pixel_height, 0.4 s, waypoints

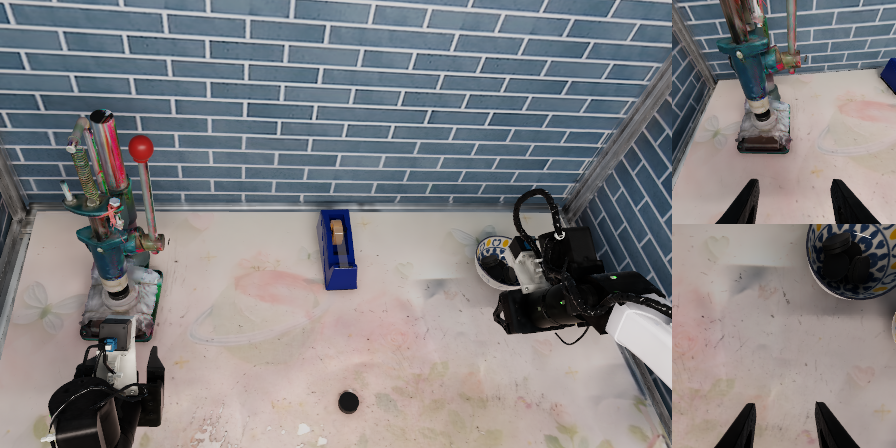R 406 759 465, -8 91 40, 98 0 21, 44. L -170 708 325, -6 39 92, 100 4 5, 54. Camera 888, 11 77 63, 99 -14 0

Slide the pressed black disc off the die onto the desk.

R511314129500500500499 L131355182501500500501
